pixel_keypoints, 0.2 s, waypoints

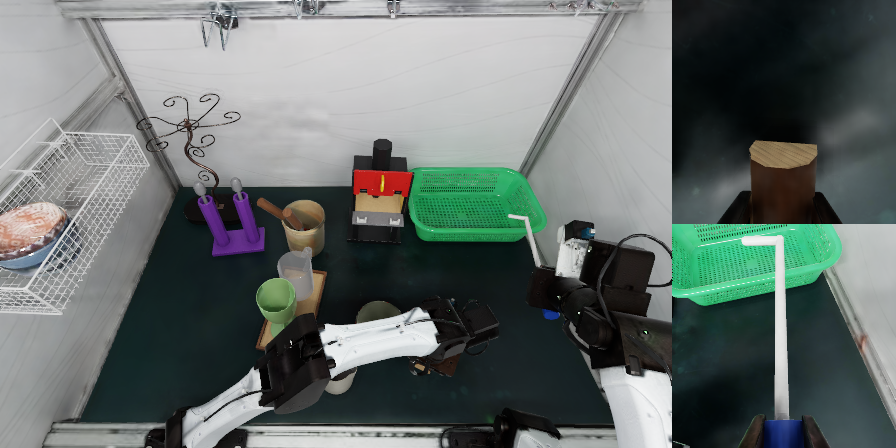R 384 100 606, 19 -12 97, 97 18 -17, 22. L 206 295 735, 12 51 85, 87 37 -34, 34. Camera 792, -1 -65 -76

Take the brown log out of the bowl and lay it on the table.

R740615500700579497712582503 L597682510594703513585697498
